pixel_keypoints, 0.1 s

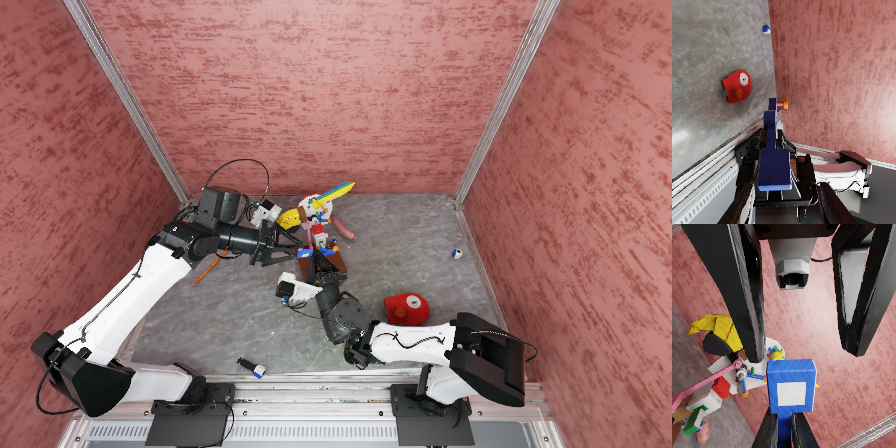R -49 77 692, -30 -84 45, 45 -54 -71, 7. L -96 59 659, 90 22 37, 43 -53 -73, 42. Camera 889, 0 -64 -77

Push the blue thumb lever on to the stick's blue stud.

R494619500479550497481544504 L409527513467530515456551519
